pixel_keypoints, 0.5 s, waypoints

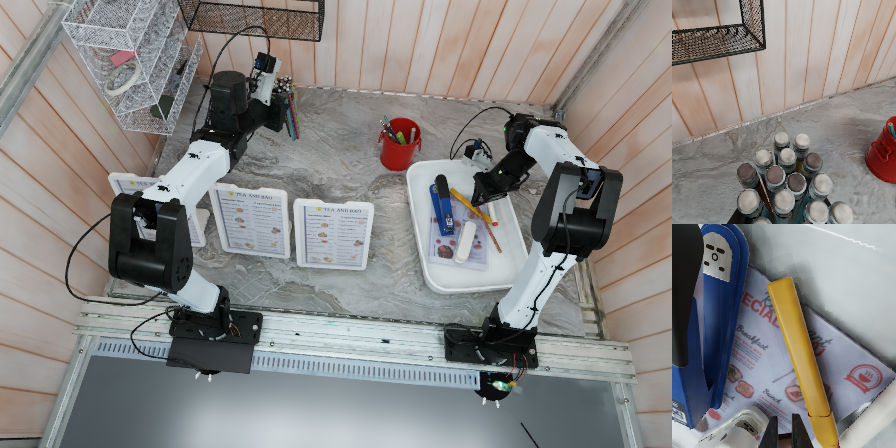R 352 -58 1001, -28 49 82, 88 -21 43, 9. L -116 -284 887, 47 -57 67, 87 45 -23, 31. Camera 921, 2 -46 -89

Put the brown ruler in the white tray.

R668431516635474516642472512 L415341500452312504444307496
